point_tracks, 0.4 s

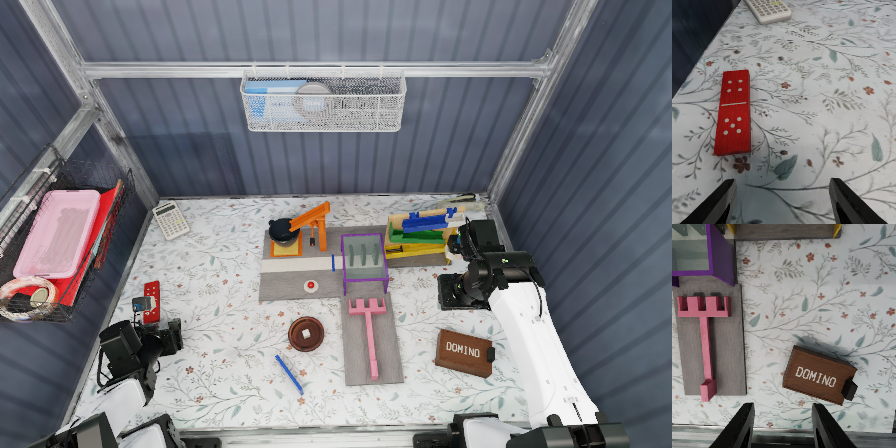R 247 158 782, -3 36 93, 100 -1 4, 39. L -428 251 910, -13 -26 96, 99 -13 10, 64. Camera 925, -1 -63 -78
0: (473.5, 286.6, 0.670)
1: (438.3, 298.5, 0.781)
2: (465.7, 297.9, 0.783)
10: (145.6, 354.2, 0.795)
11: (180.7, 322.7, 0.914)
12: (145.8, 328.0, 0.906)

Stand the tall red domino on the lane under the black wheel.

0: (475.3, 286.2, 0.669)
1: (440.9, 297.7, 0.781)
2: (469.0, 297.0, 0.782)
10: (137.1, 354.6, 0.803)
11: (169.8, 323.4, 0.924)
12: (135.2, 331.2, 0.912)
